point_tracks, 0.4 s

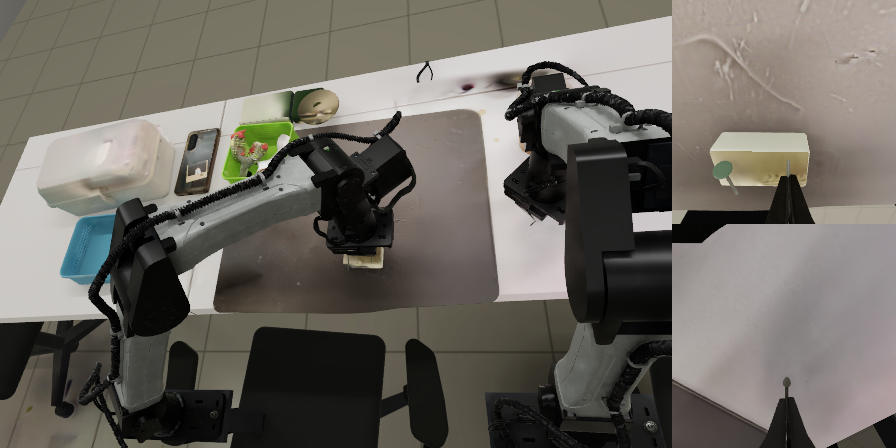R 326 -15 698, 28 44 85, 62 59 -51, 1. L 59 45 745, 27 46 85, 96 -4 -29, 1. Camera 717, -28 -43 -86
0: (549.6, 174.4, 0.596)
1: (533.6, 211.0, 0.703)
2: (545.0, 218.7, 0.693)
10: (353.9, 217.0, 0.644)
11: (376.5, 249.9, 0.742)
12: (364.5, 250.2, 0.748)

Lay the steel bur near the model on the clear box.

0: (549.6, 174.4, 0.596)
1: (534.0, 211.2, 0.703)
2: (544.7, 218.4, 0.693)
10: (355.0, 217.1, 0.646)
11: (377.3, 249.4, 0.745)
12: (365.9, 249.6, 0.751)
